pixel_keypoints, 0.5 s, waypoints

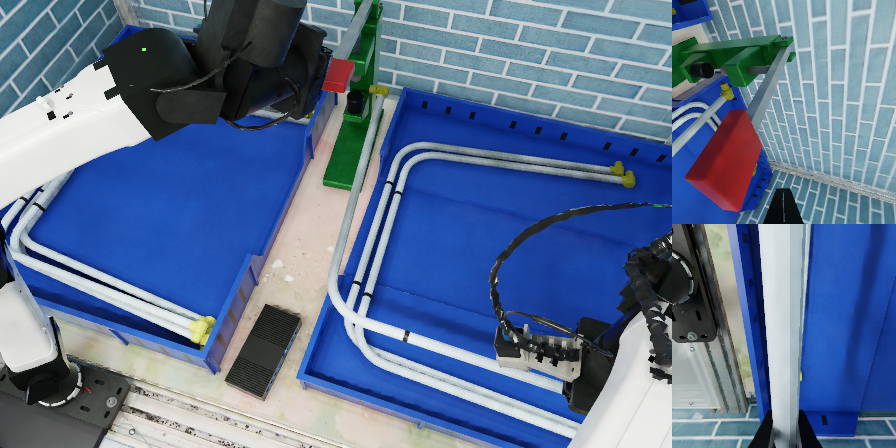R 281 197 593, 2 56 83, 34 -78 52, 13. L -15 -208 621, 46 -44 77, 27 -76 -59, 0. Camera 800, -1 -52 -85

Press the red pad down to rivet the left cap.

R746684517705749521709726509 L433278500
